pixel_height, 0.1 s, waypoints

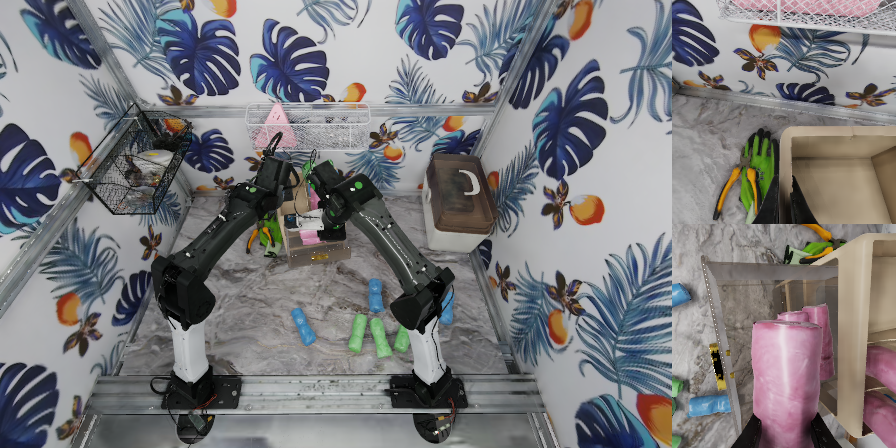R -36 612 465, -28 91 31, -8 -35 93, 28. L -190 612 636, -16 57 81, 98 1 19, 8. Camera 886, 0 78 62, 100 0 0

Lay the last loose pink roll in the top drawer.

R323229277501492501472 L275187273499500501492
